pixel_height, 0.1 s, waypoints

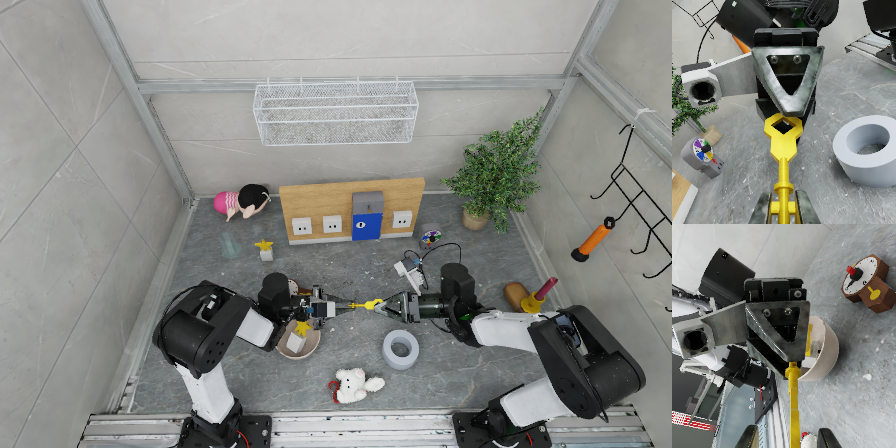R 92 738 363, -99 16 3, 16 86 49, 31. L 23 746 375, 100 5 5, 2 51 -86, 16. Camera 879, -1 76 65, 100 1 0

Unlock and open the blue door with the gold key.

R373305142500505501499 L350306134500500500493
